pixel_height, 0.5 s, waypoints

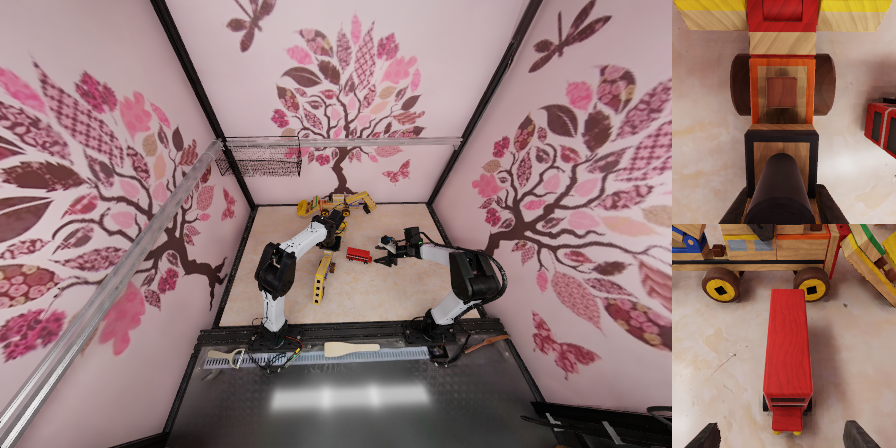R 201 785 469, -85 50 18, 21 0 98, 68. L -25 770 497, 5 97 25, 98 0 -21, 31. Camera 871, 0 77 64, 100 0 0

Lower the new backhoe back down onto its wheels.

R377254085500500500501 L330250092494500502469
